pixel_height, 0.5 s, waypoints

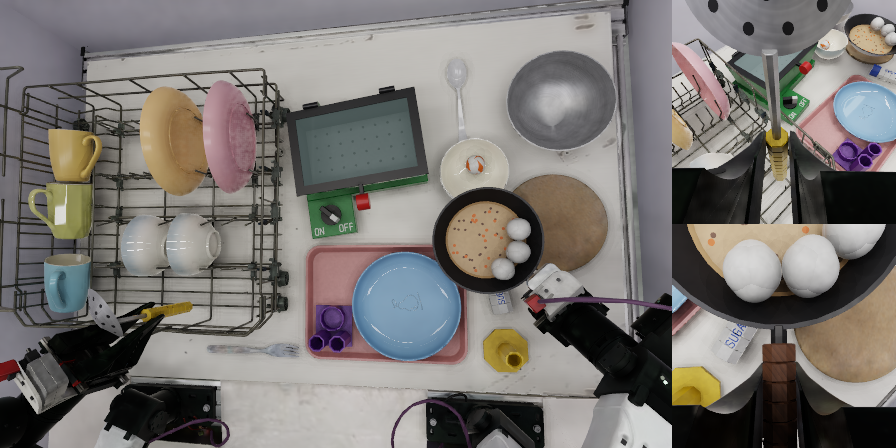R 181 757 -50, -47 69 55, 70 -9 71, 19. L -363 545 -75, 70 13 71, 71 1 -70, 16. Camera 876, -19 98 8, 98 19 0

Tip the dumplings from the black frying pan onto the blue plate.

R517290097491464499481 L147316332500500500484
